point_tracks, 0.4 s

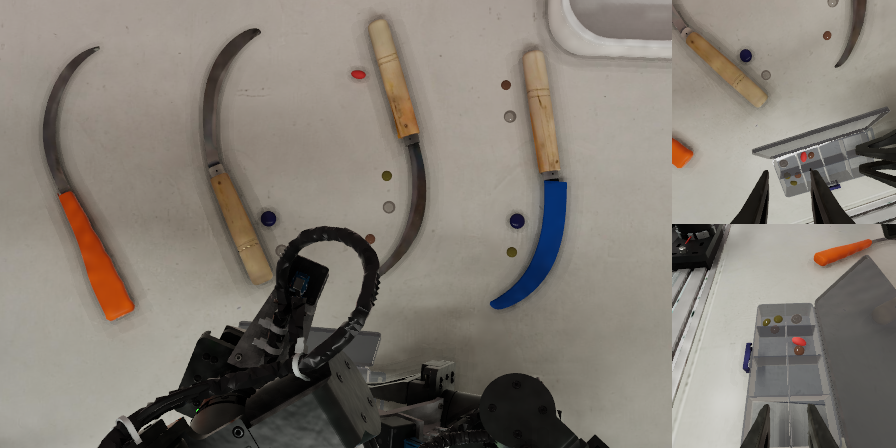R 22 179 634, -89 -6 44, 9 -99 4, 25. L -57 110 549, 8 -22 97, 92 40 2, 30. Camera 676, 4 -7 -100
0: (477.1, 427.1, 0.581)
1: (356.2, 425.2, 0.633)
2: (360.1, 380.3, 0.635)
10: (238.3, 423.5, 0.433)
11: (296.3, 361.9, 0.550)
12: (243.7, 339.1, 0.549)

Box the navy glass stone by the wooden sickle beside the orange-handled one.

0: (476.9, 427.0, 0.581)
1: (356.0, 424.9, 0.633)
2: (359.9, 380.4, 0.635)
10: (232.3, 311.2, 0.436)
11: (281.8, 301.6, 0.556)
12: (238.8, 263.0, 0.555)
